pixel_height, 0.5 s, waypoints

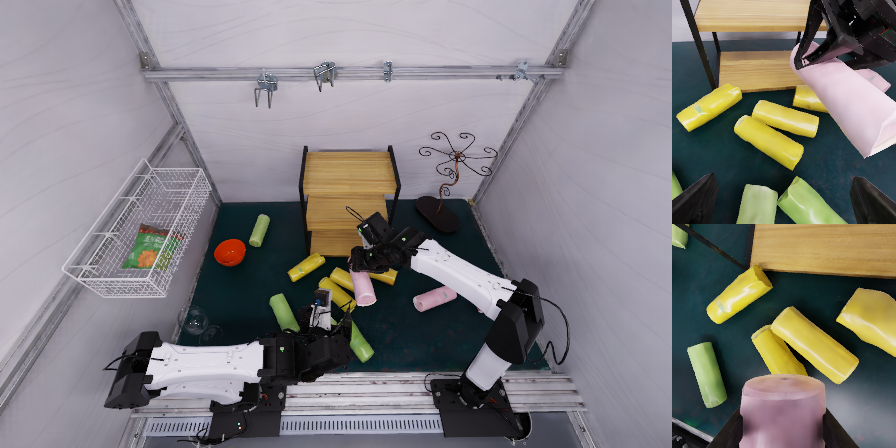R 61 699 441, -39 86 32, 92 37 15, 45. L -18 693 300, 27 40 87, 96 -10 -25, 88. Camera 892, -1 76 65, 100 1 0

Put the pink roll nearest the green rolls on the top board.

R350257216496535510455 L334303226503494500500
